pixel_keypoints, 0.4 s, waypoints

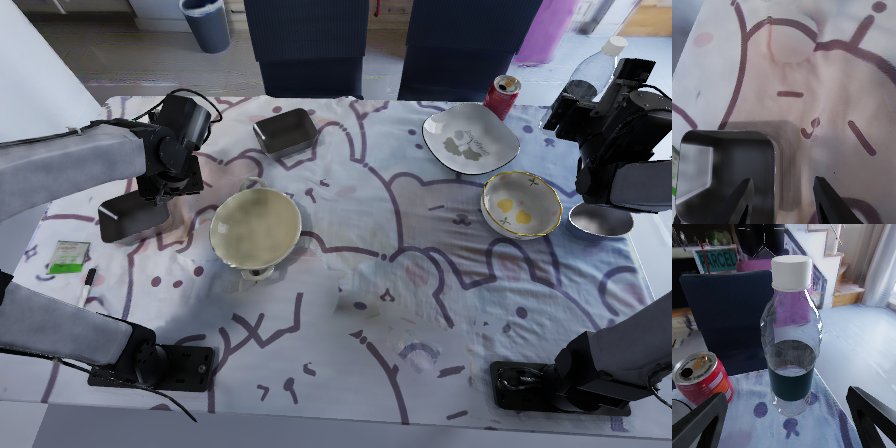R 475 -228 632, 31 -73 61, 95 26 -17, 92. L -329 -79 659, -48 5 88, 86 -18 48, 45. Camera 617, -3 -46 -89

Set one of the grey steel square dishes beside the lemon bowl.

R760341554718283546781299547 L335450543351464538312470534
